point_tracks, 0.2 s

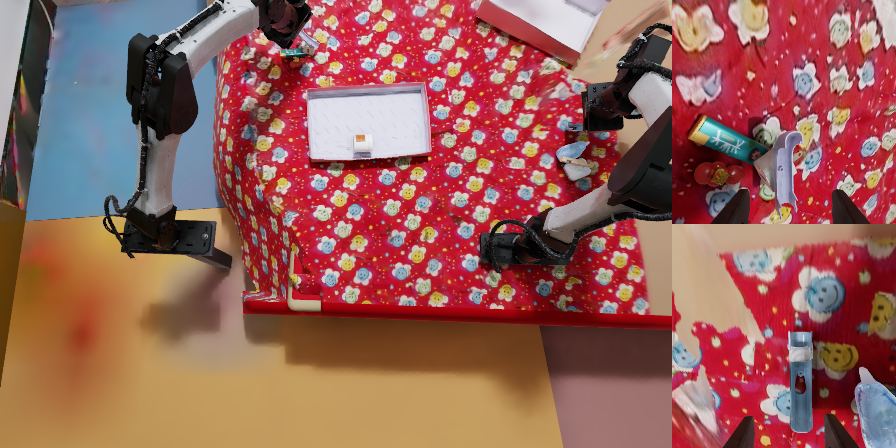R 588 -249 926, 21 0 98, 4 100 -1, 41. L -95 -462 929, 15 -28 95, 63 -71 -31, 45. Camera 917, -1 -22 -98
0: (612.5, 101.8, 0.809)
1: (587.9, 104.2, 0.926)
2: (589.0, 130.2, 0.926)
10: (281.1, 15.7, 0.816)
11: (303.8, 14.3, 0.919)
12: (287.1, 38.5, 0.940)

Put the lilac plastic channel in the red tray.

0: (603.7, 105.2, 0.824)
1: (578.6, 109.5, 0.943)
2: (580.7, 135.0, 0.940)
10: (285.5, 19.8, 0.833)
11: (306.3, 19.8, 0.939)
12: (289.9, 43.1, 0.957)
